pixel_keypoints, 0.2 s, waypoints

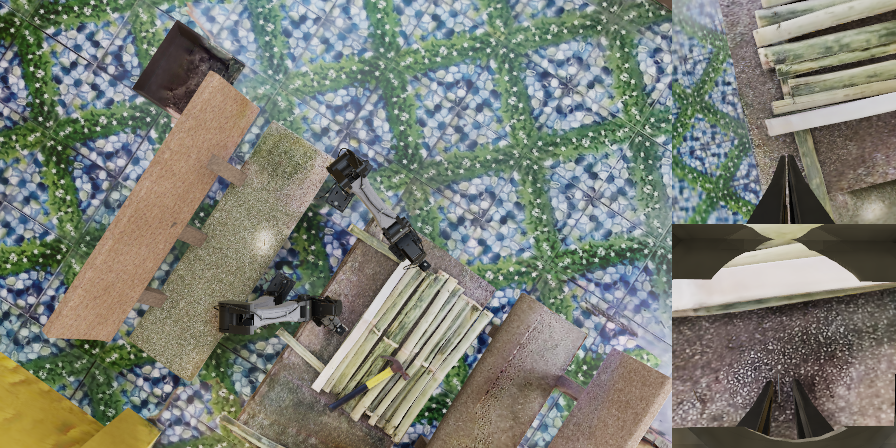R -13 340 1996, 39 35 85, -68 73 1, 24. L 255 96 1884, 29 32 90, -74 68 0, 3. Camera 2012, -2 0 -100

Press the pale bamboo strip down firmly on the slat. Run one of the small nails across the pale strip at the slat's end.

R482626500501629501491645500 L565521500570536501572533500
